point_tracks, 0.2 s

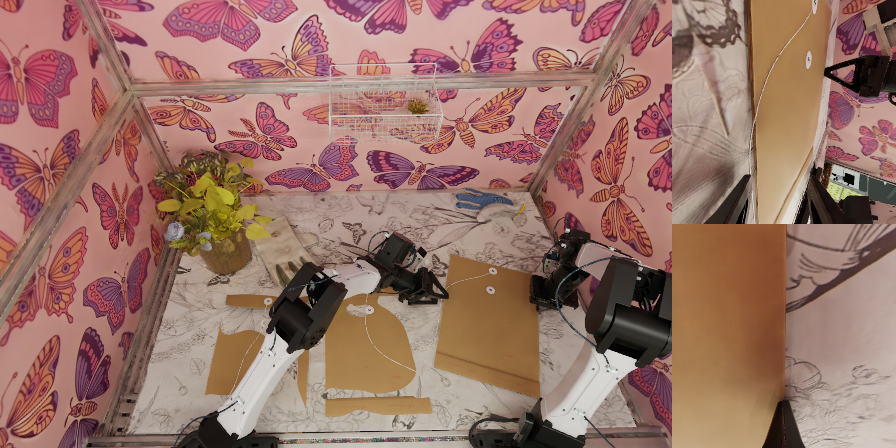R 528 214 956, 2 63 78, 96 22 -20, 0. L 265 190 957, 87 43 23, 43 -47 -77, 43. Camera 904, -2 -63 -78
0: (561.4, 283.5, 0.863)
1: (536.0, 305.8, 0.958)
2: (544.2, 307.8, 0.954)
10: (399.6, 279.0, 0.929)
11: (446.3, 293.4, 0.932)
12: (430.7, 301.0, 0.981)

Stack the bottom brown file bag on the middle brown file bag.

0: (559.4, 286.3, 0.865)
1: (534.4, 308.7, 0.960)
2: (542.6, 310.7, 0.956)
10: (399.5, 279.7, 0.931)
11: (446.1, 294.3, 0.934)
12: (430.2, 301.9, 0.983)
